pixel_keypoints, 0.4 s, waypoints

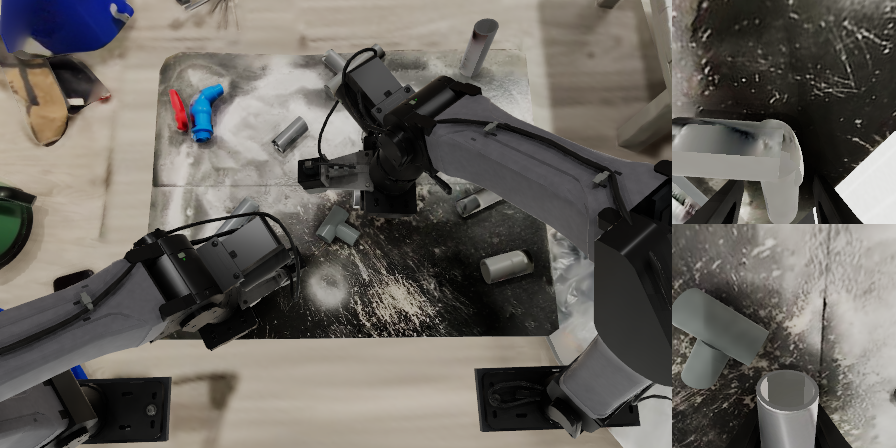R 54 -40 719, -16 26 95, -1 -97 26, 34. L -144 110 687, -1 24 97, 48 85 -21, 52. Camera 712, 2 -26 -97

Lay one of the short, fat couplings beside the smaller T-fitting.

R561419510537476513537457502 L370611501400658501380592500
